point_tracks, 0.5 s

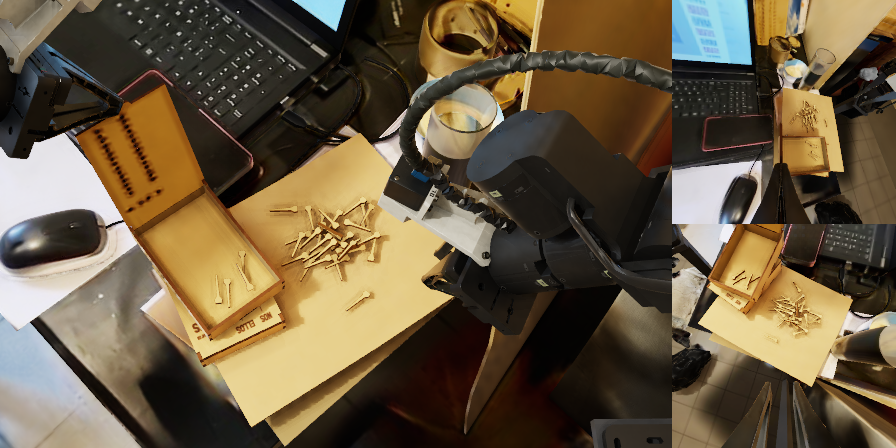R 89 37 647, -50 15 85, 45 -79 41, 24. L -183 -96 616, 65 3 76, 61 58 -55, 3. Camera 748, 0 -43 -90
0: (547.2, 250.7, 0.544)
1: (431.6, 290.2, 0.638)
2: (452.4, 247.5, 0.655)
10: (-49.9, 76.5, 0.525)
11: (111.8, 110.5, 0.610)
12: (99.1, 96.4, 0.622)

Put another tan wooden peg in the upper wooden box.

0: (580.5, 250.7, 0.541)
1: (462.3, 292.9, 0.635)
2: (480.9, 248.8, 0.653)
10: (-49.8, 76.7, 0.525)
11: (111.0, 109.7, 0.611)
12: (99.8, 97.4, 0.621)
